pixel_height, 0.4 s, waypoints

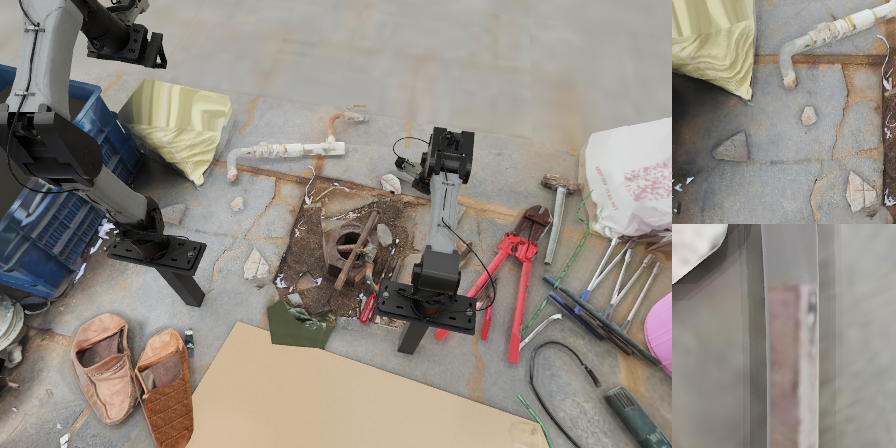R 286 1163 846, -2 94 34, 51 -29 81, 18. L -399 575 734, 9 89 45, 97 2 -23, 92. Camera 1192, 0 86 51, 100 0 0

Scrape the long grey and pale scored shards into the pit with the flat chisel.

R413197035487484489482 L142059617500500500500
